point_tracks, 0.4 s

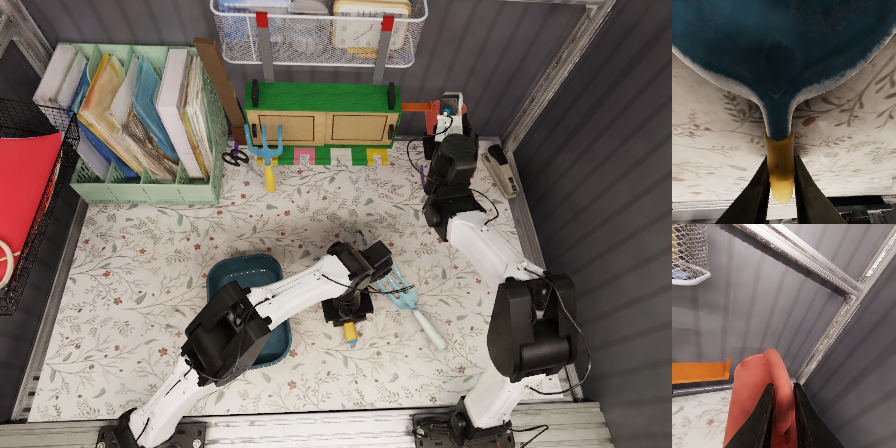R 252 -216 819, 33 -81 48, 91 13 -40, 19. L 26 218 897, 4 63 77, 98 -18 10, 23. Camera 908, 5 -46 -89
0: (446.7, 162.3, 0.761)
1: (448.4, 119.3, 0.826)
2: (467.8, 119.9, 0.811)
10: (346.3, 294.2, 0.804)
11: (356.7, 318.4, 0.899)
12: (338.0, 322.3, 0.895)

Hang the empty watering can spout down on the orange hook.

0: (440.5, 156.1, 0.768)
1: (448.1, 112.9, 0.827)
2: (457.9, 113.3, 0.819)
10: (343.6, 295.6, 0.798)
11: (348.9, 322.1, 0.890)
12: (340.2, 323.9, 0.888)
